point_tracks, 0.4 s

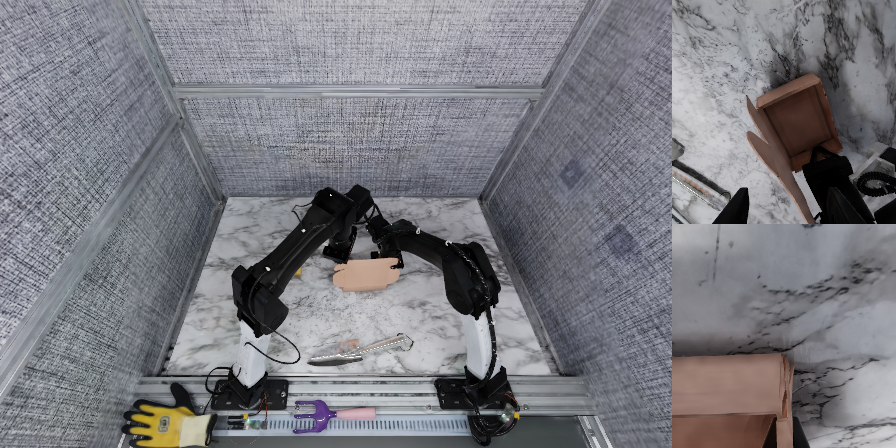R 166 165 977, 0 57 82, 100 -5 4, 5. L 14 85 794, 4 49 87, 31 -83 46, 46. Camera 881, 0 -64 -77
0: (388.7, 254.6, 0.879)
1: (379.8, 271.4, 0.977)
2: (386.9, 271.0, 0.978)
10: (339.7, 234.5, 0.690)
11: (344.5, 243.9, 0.809)
12: (337.5, 264.2, 0.779)

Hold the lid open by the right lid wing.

0: (388.6, 254.6, 0.879)
1: (380.1, 271.3, 0.977)
2: (386.5, 270.9, 0.978)
10: (341.0, 238.7, 0.690)
11: (343.1, 247.2, 0.810)
12: (337.9, 268.1, 0.779)
